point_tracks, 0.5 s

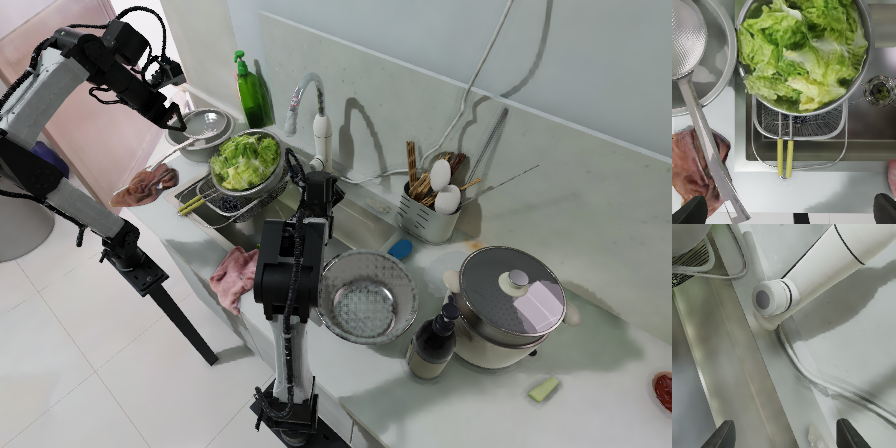R -33 -97 974, 5 -45 89, 73 -60 -34, 58. L -415 -261 888, 29 30 91, 77 49 -41, 94. Camera 812, -1 -63 -77
0: (320.3, 206.7, 0.868)
1: (314.1, 197.6, 0.988)
2: (334.3, 179.8, 0.961)
10: (131.0, 88.6, 0.779)
11: (183.6, 128.3, 0.865)
12: (157.4, 111.5, 0.912)

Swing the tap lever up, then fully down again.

0: (315.8, 193.5, 0.922)
1: (306.8, 181.8, 1.034)
2: (319.6, 163.2, 1.005)
